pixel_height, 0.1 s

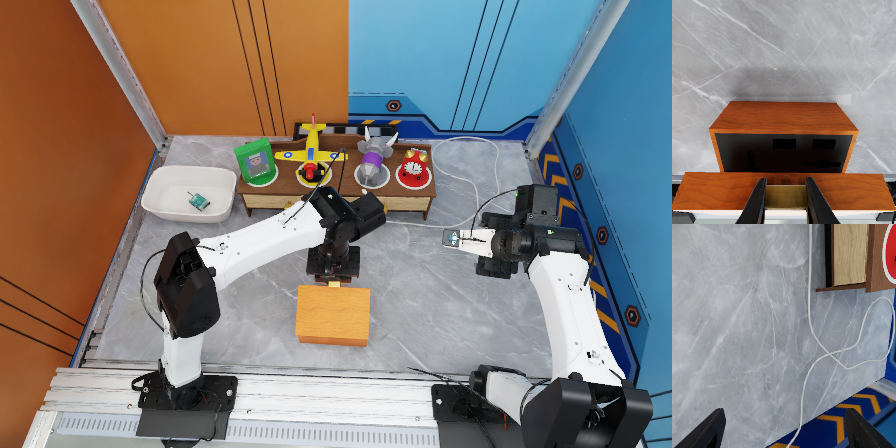R 293 724 406, -12 86 50, 14 -48 87, 79. L -16 768 349, 0 100 -3, 100 0 -6, 27. Camera 905, -1 84 54, 100 2 0

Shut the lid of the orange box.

R482245181500500500501 L336281115495501501497
